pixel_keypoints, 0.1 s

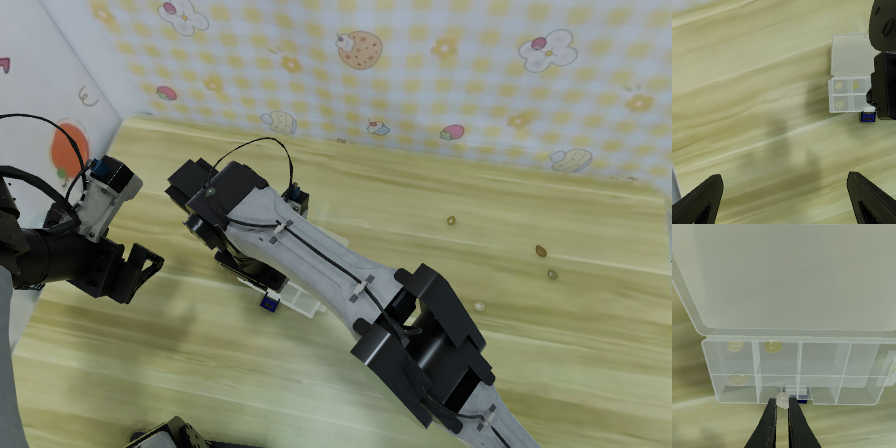R -101 77 712, 4 42 91, 88 41 -23, 10. L -268 31 610, 28 -1 96, 88 42 -25, 91. Camera 723, -5 -41 -91

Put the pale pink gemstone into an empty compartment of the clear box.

R412535497422572497434581501 L214547500328566499260508501
